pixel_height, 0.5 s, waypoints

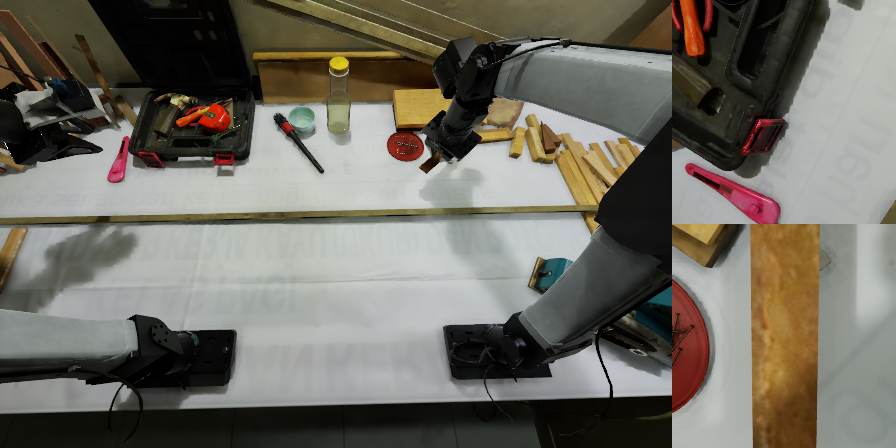R 251 454 356, 14 98 16, 68 2 -73, 23. L -455 335 296, 12 88 46, 40 38 -84, 35. Camera 539, 0 93 36, 100 0 0

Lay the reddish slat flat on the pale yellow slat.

R465126088508565488488 L088140204500500500501
